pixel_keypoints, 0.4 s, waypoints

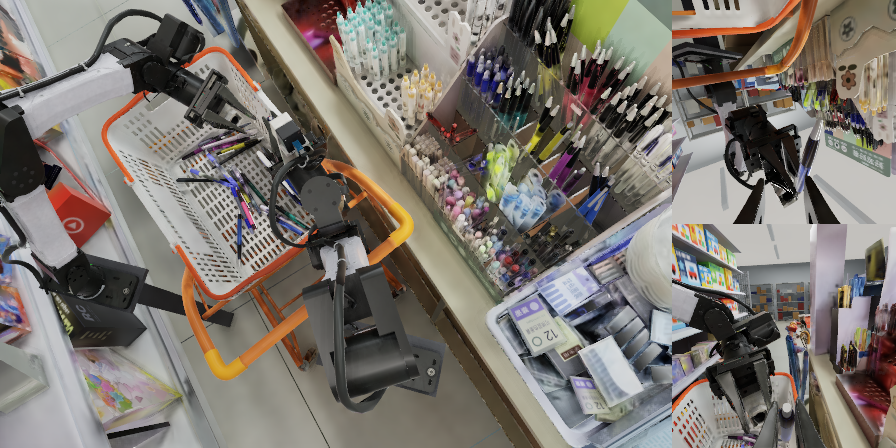R -105 -167 768, -54 -83 14, 84 -53 9, 10. L -162 -181 843, 86 51 -6, 51 -86 2, 25. Camera 907, -14 -29 -95

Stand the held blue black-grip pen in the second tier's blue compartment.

R502457384480346410493343408 L342274500402319506392343515
